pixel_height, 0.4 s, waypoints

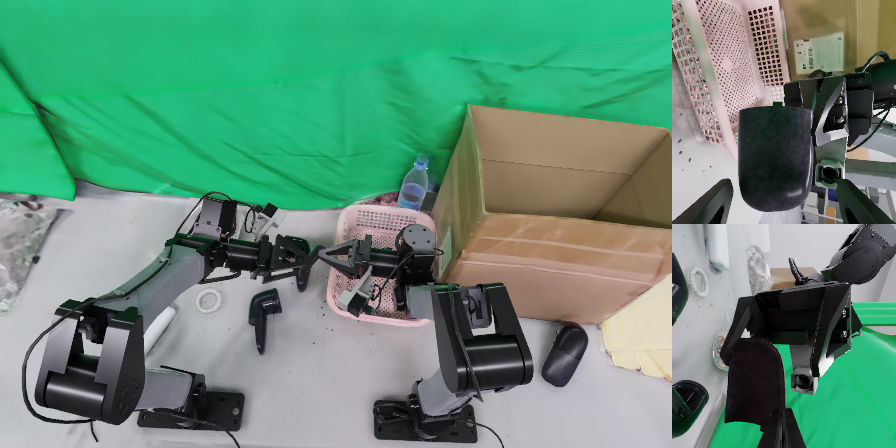R -6 694 380, -99 2 15, -1 -100 3, 3. L -56 704 364, 95 32 0, 32 -93 -19, 73. Camera 877, 2 84 55, 100 -2 0

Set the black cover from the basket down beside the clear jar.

R325255184500500500497 L306262167503495503499
